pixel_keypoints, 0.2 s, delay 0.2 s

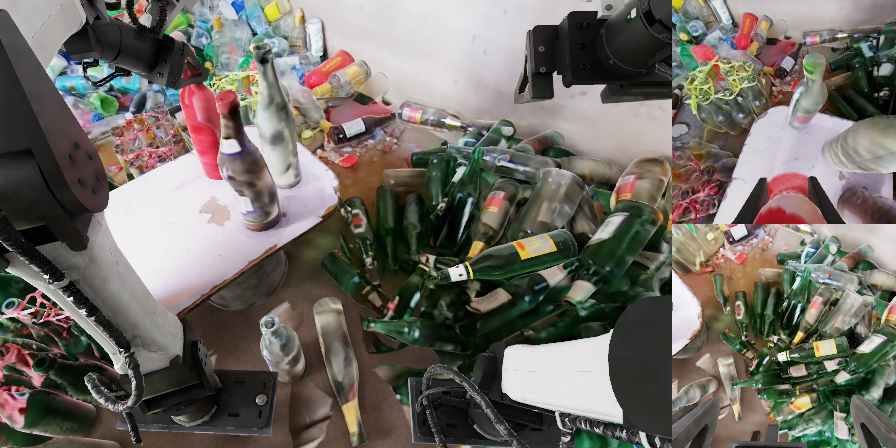R 255 -145 397, 2 11 99, 100 0 -2, 94. L -231 -250 584, 43 -10 90, 83 44 -34, 29. Camera 832, -1 -58 -81

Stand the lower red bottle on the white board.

R823197500 L287220475366257479359251463
